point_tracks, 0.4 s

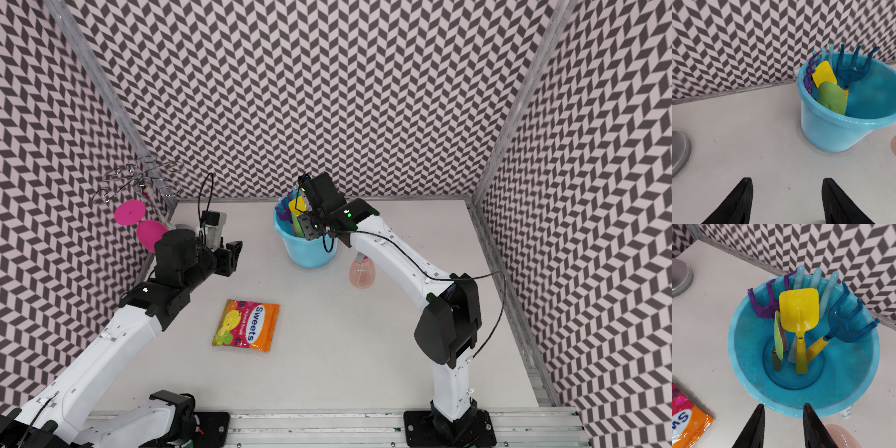R -62 -10 822, -34 -2 94, 86 -40 31, 28. L -262 48 778, 23 -37 90, 97 19 -17, 50. Camera 881, -1 -64 -77
0: (326.5, 220.5, 0.709)
1: (303.8, 223.8, 0.814)
2: (320.1, 216.5, 0.829)
10: (199.3, 267.5, 0.670)
11: (242.6, 246.2, 0.772)
12: (216.8, 240.6, 0.784)

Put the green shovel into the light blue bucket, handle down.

0: (348.6, 232.9, 0.654)
1: (322.5, 237.8, 0.760)
2: (339.7, 229.7, 0.775)
10: (199.3, 267.5, 0.670)
11: (242.6, 246.2, 0.772)
12: (216.6, 240.6, 0.784)
